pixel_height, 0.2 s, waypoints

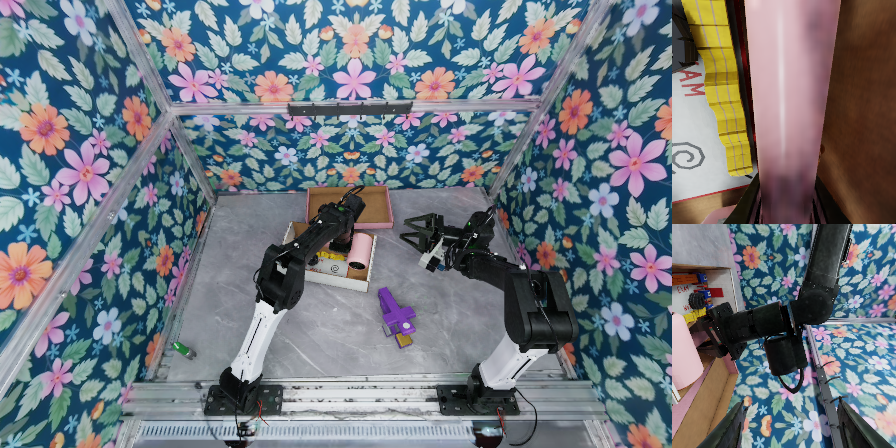R 189 673 492, -98 0 21, 0 -100 -1, 67. L 8 862 566, 1 96 27, 22 -26 94, 33. Camera 910, -1 79 61, 100 2 0

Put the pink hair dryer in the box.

R407230238500500500501 L341248038496501501467
